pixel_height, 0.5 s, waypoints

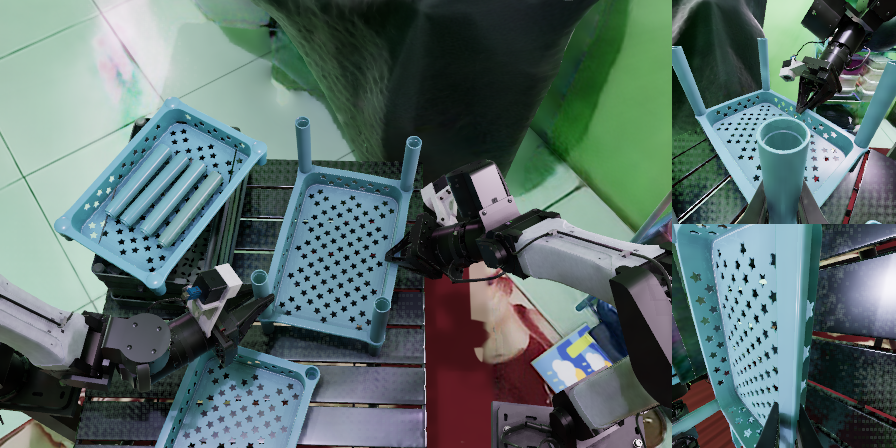R 92 922 436, -70 70 16, 69 71 -15, 11. L -95 856 349, 79 16 59, 60 0 -80, 19. Camera 988, 0 88 47, 100 0 0

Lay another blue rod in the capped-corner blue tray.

R404272044491502491489 L264284165499499486481
